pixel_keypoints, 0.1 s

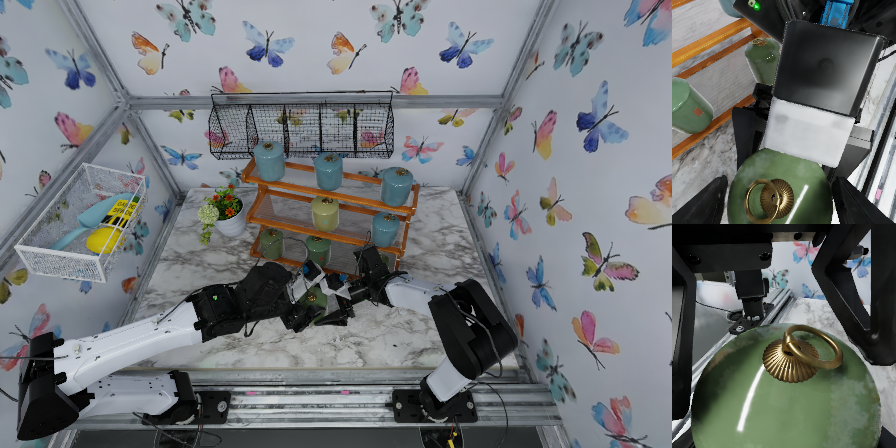R -53 212 765, -93 36 -3, -31 -75 59, 75. L -57 176 720, 63 8 77, 55 65 -52, 73. Camera 872, 0 -63 -78

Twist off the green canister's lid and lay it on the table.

R524597508483635533479608502 L443627486484613524469594485
